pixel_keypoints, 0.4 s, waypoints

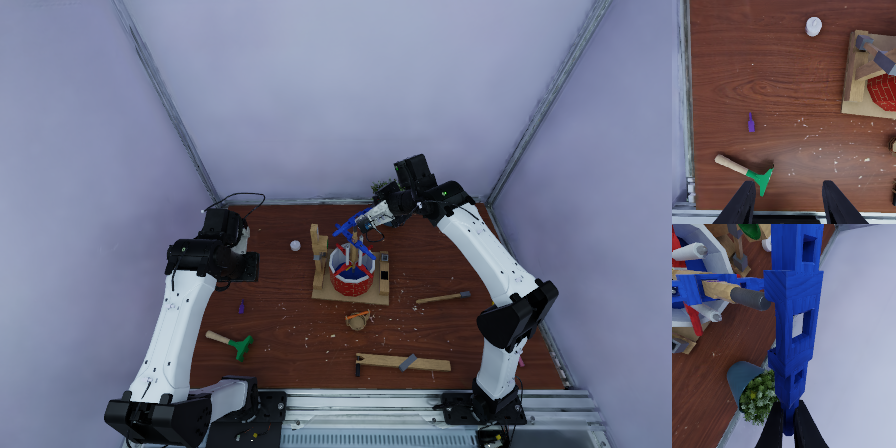R 108 -47 779, -44 3 90, -48 -86 -20, 10. L -228 118 721, 2 27 96, 100 -2 -2, 50. Camera 895, -3 -64 -77

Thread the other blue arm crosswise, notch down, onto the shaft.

R566475514540486511537477514 L393560500424569500400570500
